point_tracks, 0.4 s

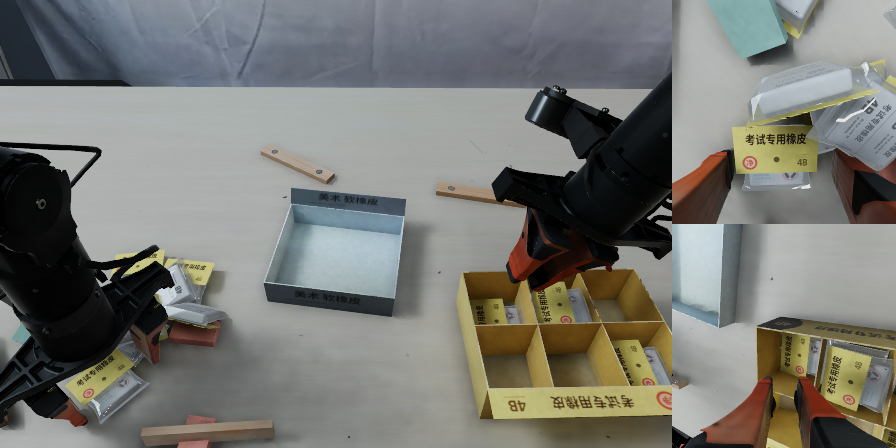R 169 38 508, -42 65 63, 91 29 30, 18. L -198 136 517, 4 68 73, 65 -57 50, 69. Camera 476, -1 -71 -71
0: (633.3, 169.0, 0.432)
1: (513.3, 262.2, 0.502)
2: (548.7, 273.9, 0.513)
10: (58.2, 297.9, 0.429)
11: (151.9, 344.1, 0.539)
12: (65.9, 415.7, 0.494)

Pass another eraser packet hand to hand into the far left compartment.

0: (633.2, 169.1, 0.432)
1: (513.2, 262.2, 0.502)
2: (548.7, 274.0, 0.513)
10: (58.5, 304.4, 0.428)
11: (152.4, 351.4, 0.537)
12: (65.6, 423.3, 0.492)
